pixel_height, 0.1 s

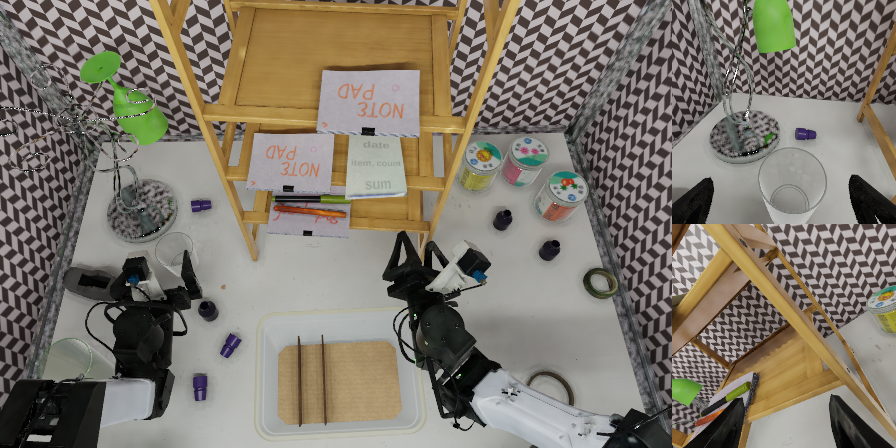R 125 722 342, -6 5 100, 78 62 2, 63. L -326 816 354, -15 14 98, 99 -2 16, 95. Camera 941, -1 88 47, 100 1 0

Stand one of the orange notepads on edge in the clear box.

R400240238498507520494
